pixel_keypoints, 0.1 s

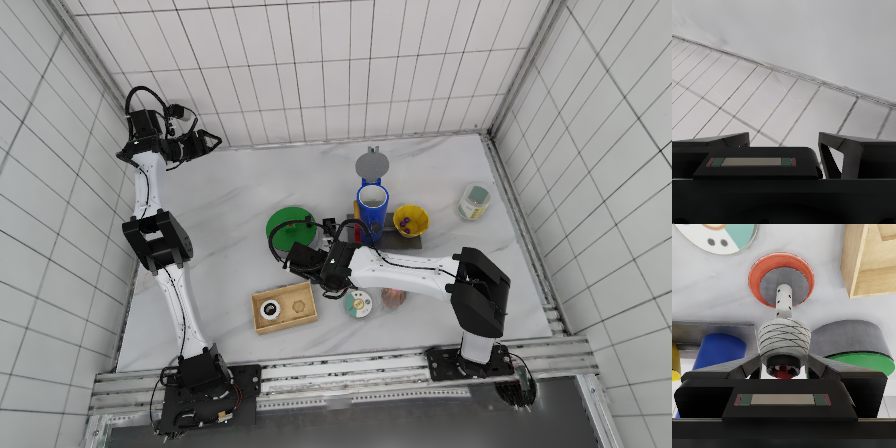R -10 97 891, -1 -5 100, -100 8 -1, 43. L -365 -234 1037, 55 -30 78, -79 10 60, 66. Camera 933, -2 -50 -86

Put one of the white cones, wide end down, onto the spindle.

R496574513507559512485561511 L339389500369385498384376503
